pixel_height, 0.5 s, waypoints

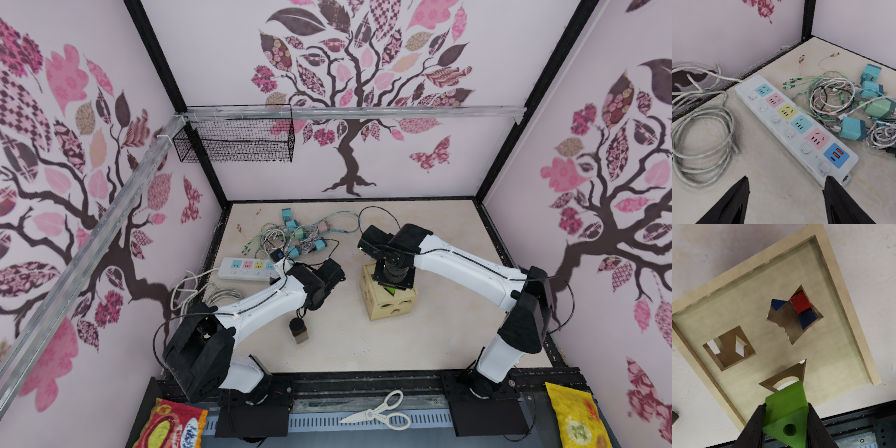R 153 706 378, 7 98 18, 96 -2 -27, 28. L -172 706 405, -61 48 63, 72 1 70, 52. Camera 884, -1 76 65, 100 1 0

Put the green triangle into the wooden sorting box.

R391281180506504499472 L280275178500501500499
